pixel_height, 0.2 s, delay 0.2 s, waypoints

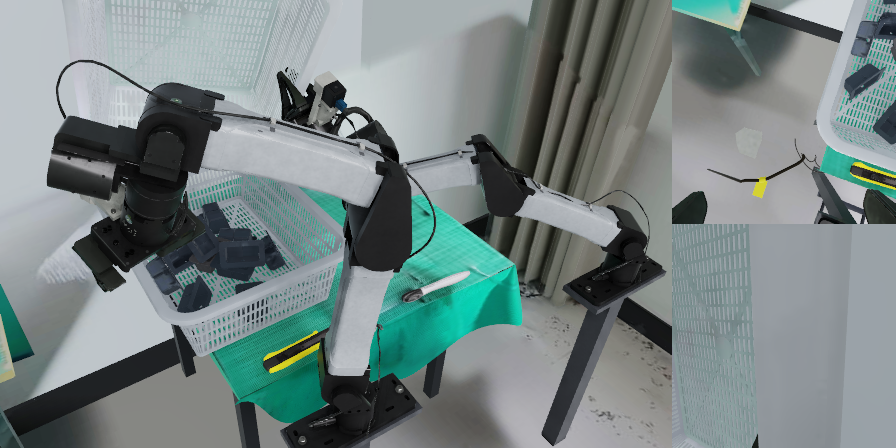R -83 394 936, -49 -75 45, 74 -10 66, 17. L -250 479 547, -38 88 27, 61 2 80, 92. Camera 781, 0 60 80, 100 0 0

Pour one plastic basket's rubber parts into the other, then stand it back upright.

R309039436478488484483 L136264302500501500500
